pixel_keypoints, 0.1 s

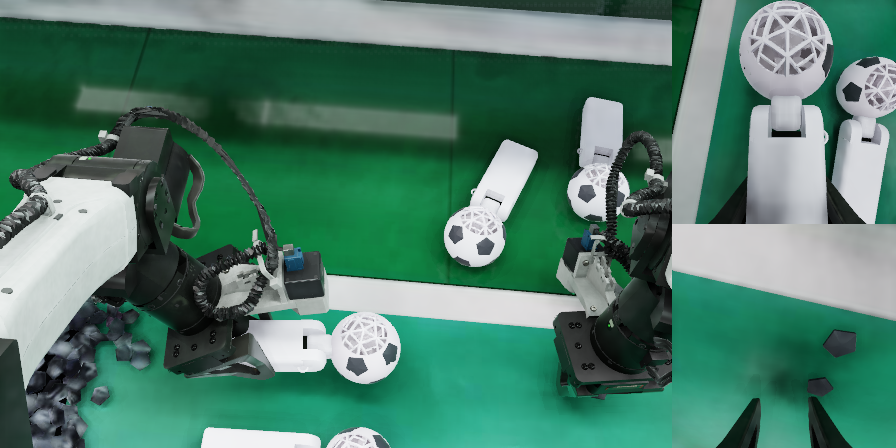R 235 152 704, -12 56 82, 99 -2 16, 34. L -67 112 673, 54 51 67, 3 78 -62, 44. Camera 709, 0 -52 -85

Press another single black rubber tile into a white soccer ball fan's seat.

R815651494739733503799723496 L335600476427681515429649469
